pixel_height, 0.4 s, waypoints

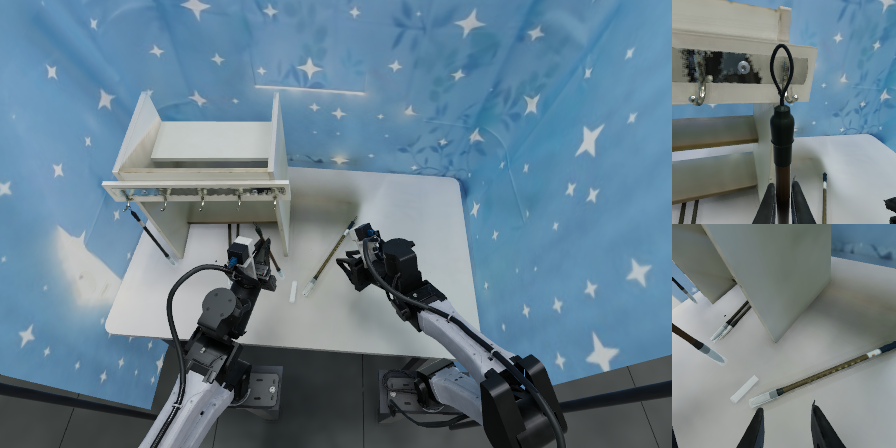R 40 788 396, -67 46 58, 72 25 65, 30. L -139 678 375, 26 -3 97, 96 -7 -26, 9. Camera 947, 2 85 53, 100 -2 0

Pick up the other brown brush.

R340251143474524496501 L244240247497466508491
